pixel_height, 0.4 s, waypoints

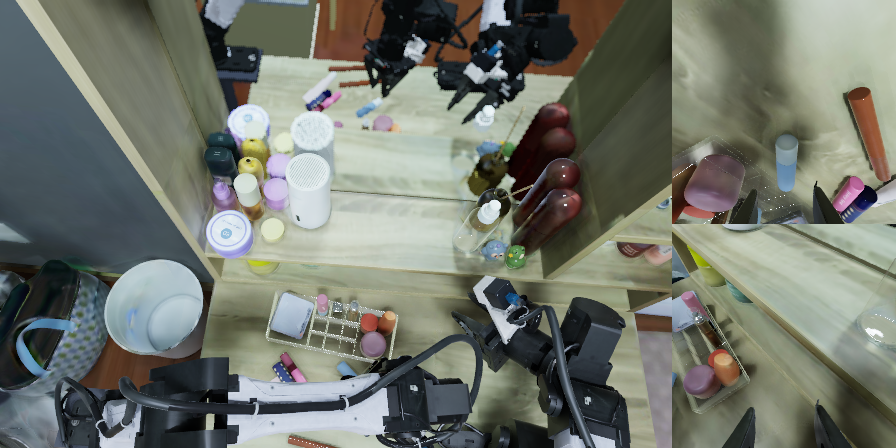R 216 745 179, -58 51 63, 74 0 68, 37. L 60 839 66, -11 98 19, -72 5 -69, 33. Camera 896, 1 92 40, 100 -1 0

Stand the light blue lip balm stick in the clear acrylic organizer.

R467308152500500500501 L364387054501501501499
